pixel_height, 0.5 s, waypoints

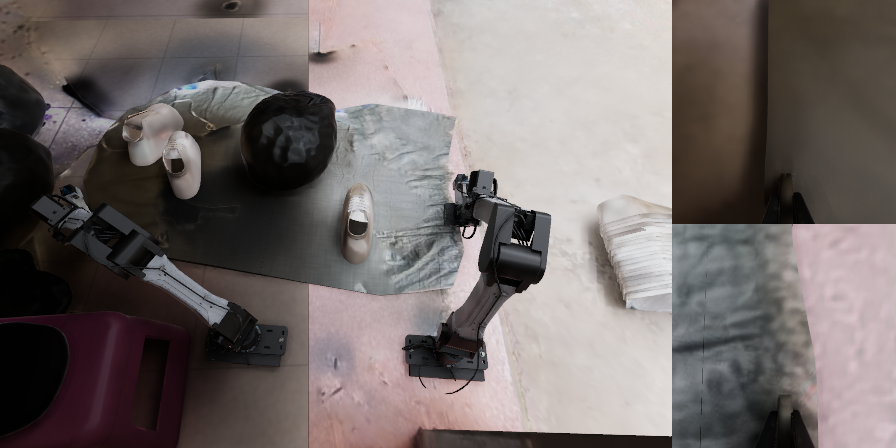R 376 928 551, 2 91 41, 100 0 -4, 9. L -676 923 520, -31 77 56, 87 -1 50, 9. Camera 978, 2 87 49, 100 -2 0

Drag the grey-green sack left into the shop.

R436179074515489499491 L071213082505484511491
